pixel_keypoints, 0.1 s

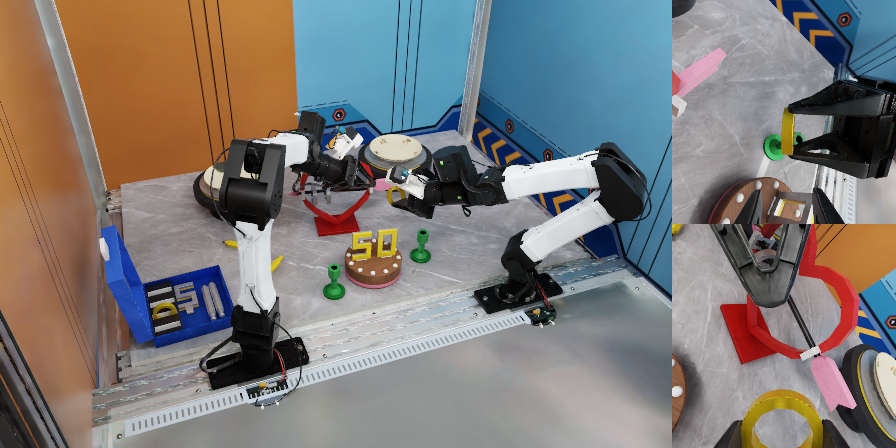R 150 -68 1360, -69 1 72, 27 -92 27, 47. L 72 -92 1332, 83 29 47, 52 -11 -85, 32. Camera 920, 0 -80 -60

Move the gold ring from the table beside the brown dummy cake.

R603455499560463502563452493 L489417506538438504526445504
